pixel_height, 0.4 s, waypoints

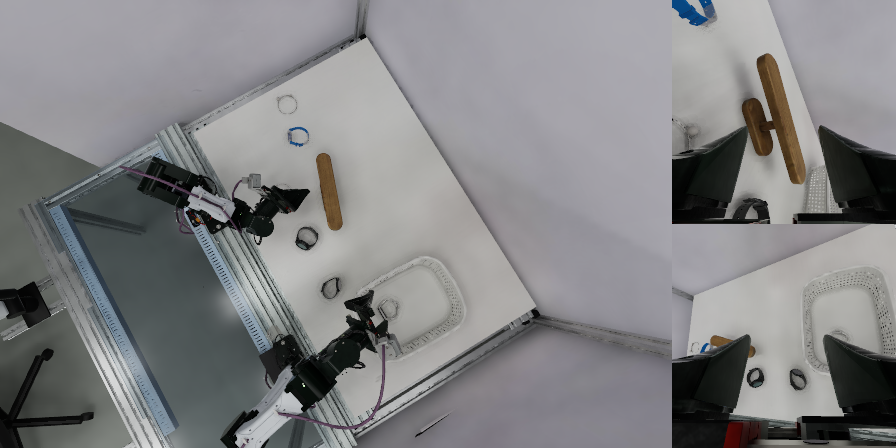R 117 1047 -88, 76 36 54, 42 37 -83, 85. L -102 1282 258, 62 13 77, 43 -88 -19, 84. Camera 1397, 1 99 12, 100 -1 0

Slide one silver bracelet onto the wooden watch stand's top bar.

R378309351 L290192086521509547501
